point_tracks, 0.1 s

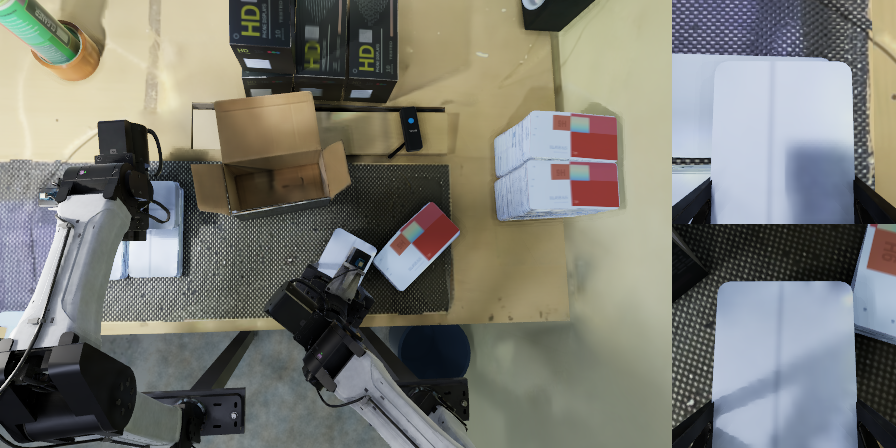R 2 108 711, 11 -37 92, 87 48 9, 92. L -399 -35 680, -55 7 83, -3 -100 6, 92. Camera 769, 9 -9 -99
0: (329.1, 316.1, 0.601)
1: (311.9, 265.6, 0.706)
2: (361.6, 292.2, 0.717)
10: (128.2, 197.0, 0.580)
11: (124.1, 175.7, 0.683)
12: (123.5, 234.9, 0.676)

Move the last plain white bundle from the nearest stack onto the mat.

0: (313.3, 312.5, 0.602)
1: (309.3, 264.4, 0.706)
2: (340.4, 282.7, 0.714)
10: (123.6, 196.1, 0.573)
11: (116.2, 184.9, 0.672)
12: (115.9, 223.2, 0.668)
